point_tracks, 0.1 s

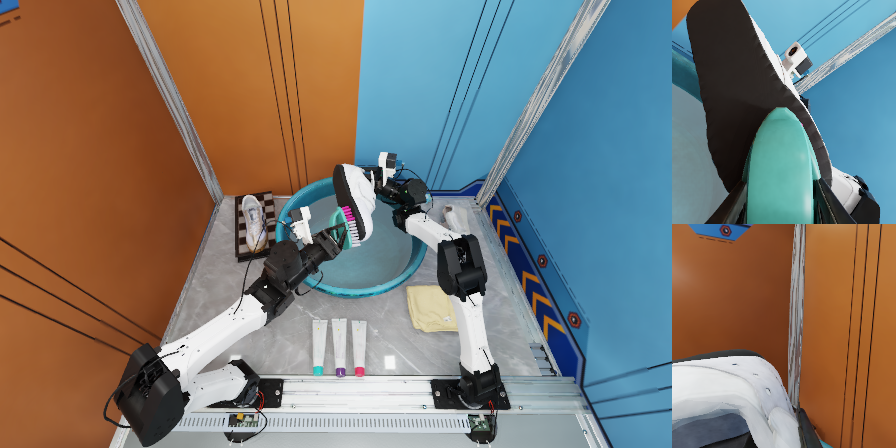R 55 -157 837, -90 -42 -11, 28 -76 59, 20. L 13 12 702, 67 -61 43, 41 -18 -89, 44. Camera 882, 0 -64 -77
0: (388.9, 189.3, 0.850)
1: (352.4, 176.7, 0.825)
2: (355.6, 168.1, 0.849)
10: (307.4, 259.8, 0.650)
11: (346.6, 226.4, 0.674)
12: (335.8, 230.5, 0.730)

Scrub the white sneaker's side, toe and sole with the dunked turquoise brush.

0: (388.9, 189.0, 0.847)
1: (353.1, 174.3, 0.827)
2: (354.7, 169.9, 0.839)
10: (305.5, 262.6, 0.646)
11: (342.0, 231.4, 0.689)
12: (338.6, 232.5, 0.706)
